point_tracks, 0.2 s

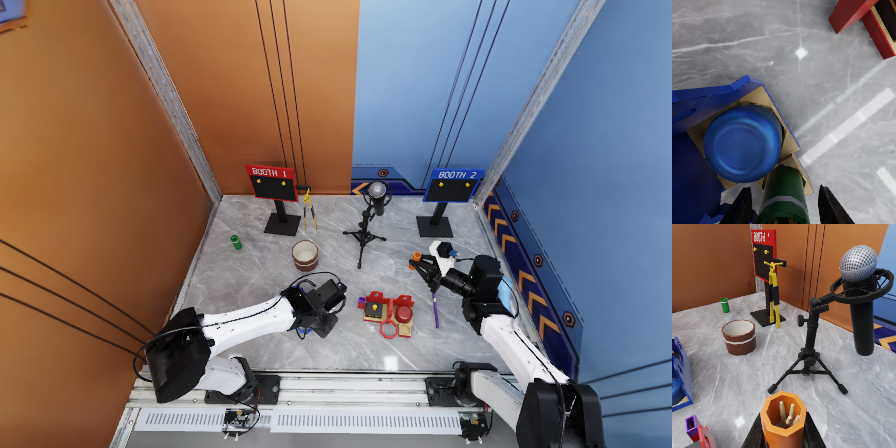R 231 105 798, -74 -39 54, 66 -59 47, 21. L -36 290 837, 19 41 89, 75 52 -40, 43. Camera 892, -1 -63 -78
0: (456.6, 281.3, 0.732)
1: (412.1, 265.1, 0.788)
2: (419.6, 255.7, 0.808)
10: (313.7, 315.5, 0.730)
11: (332.0, 326.9, 0.824)
12: (316.7, 313.2, 0.850)

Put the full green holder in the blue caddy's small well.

0: (456.6, 281.3, 0.732)
1: (412.7, 264.4, 0.790)
2: (419.1, 256.3, 0.806)
10: (313.4, 315.6, 0.729)
11: (331.5, 327.1, 0.824)
12: (316.2, 313.4, 0.849)
